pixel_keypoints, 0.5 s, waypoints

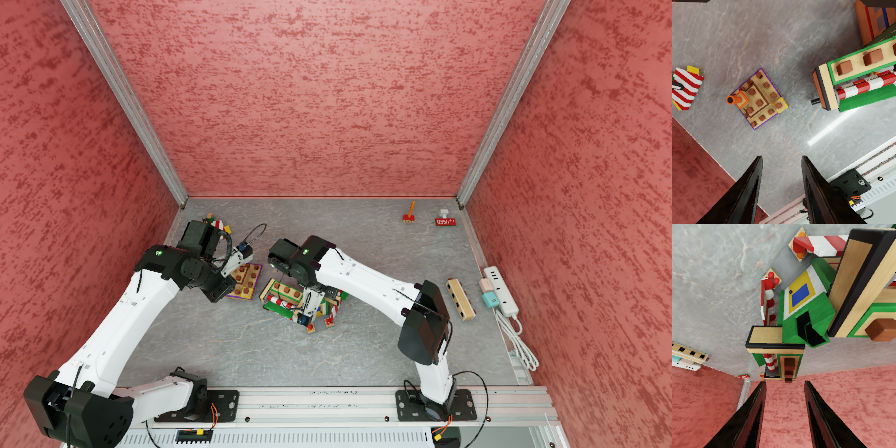R -24 161 804, 18 29 94, -91 -31 27, 40. L -286 156 773, 8 35 93, 71 64 -30, 41. Camera 893, 1 -63 -77

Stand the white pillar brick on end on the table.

R480579502498591504481581501 L368577499397600501385579498
